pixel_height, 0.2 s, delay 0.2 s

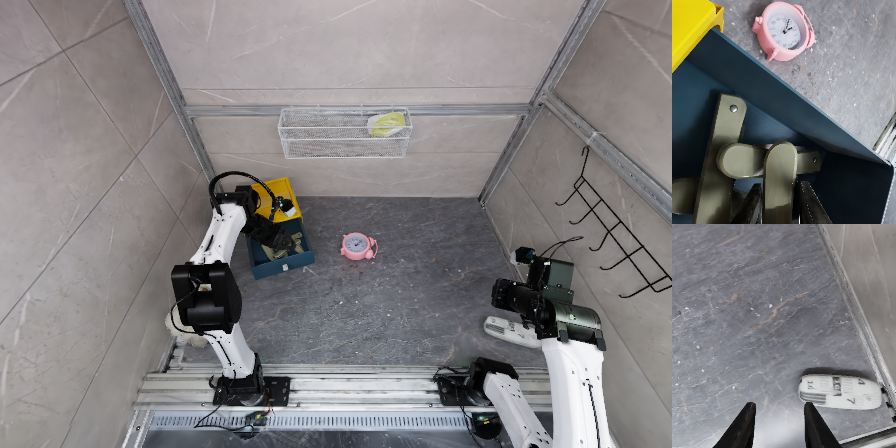R 424 647 324, 17 77 62, 97 0 -26, 33. L -149 677 494, 59 80 11, 69 -43 -59, 23. Camera 875, -1 76 65, 100 1 0

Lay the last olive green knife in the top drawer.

R503290228500500500499 L287243200508500506487
